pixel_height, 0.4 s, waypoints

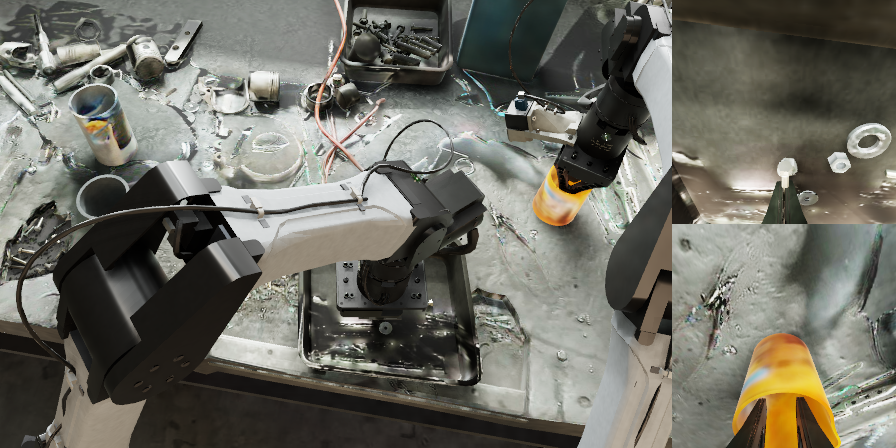R 331 635 411, 0 100 -2, 49 2 87, 23. L 65 685 246, -3 100 -4, 100 3 2, 3. Camera 707, 2 88 47, 100 -3 0

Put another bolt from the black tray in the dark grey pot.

R555179120508510498507 L333260126505522497497
